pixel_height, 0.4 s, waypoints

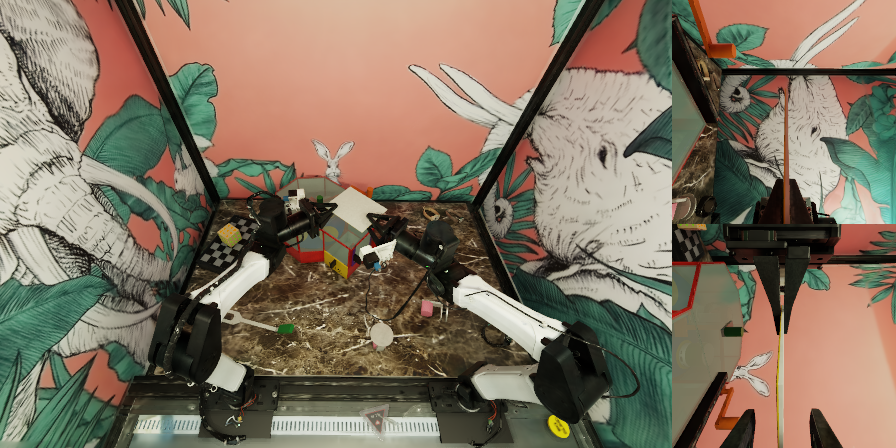R 98 548 473, -76 -1 65, 1 -100 -1, 36. L -2 549 524, 84 1 55, 0 -100 0, 3. Camera 874, 1 76 65, 100 -1 0

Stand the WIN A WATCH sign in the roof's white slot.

R368218325499503502499 L333208325500500499497
